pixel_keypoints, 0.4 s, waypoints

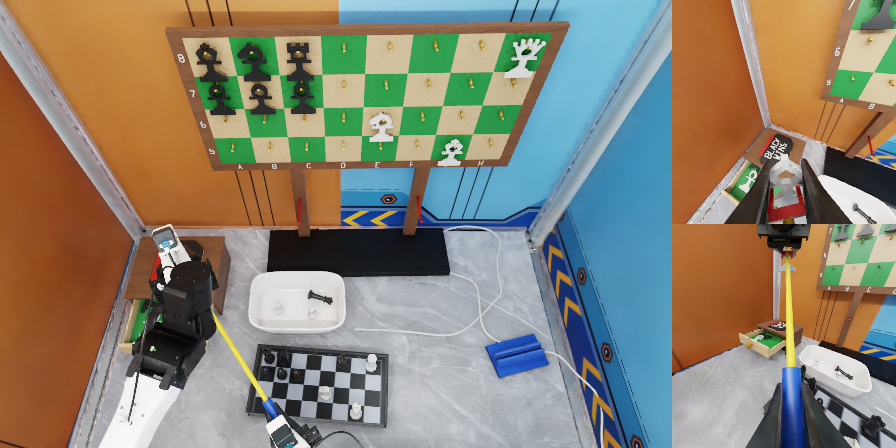R -117 351 858, -56 -66 50, 82 -51 25, 18. L -291 57 843, -42 -56 72, 90 -34 26, 30. Camera 1129, -1 -57 -82

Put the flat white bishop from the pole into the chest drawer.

R473867498437786502446778497 L317592471325537489300545487
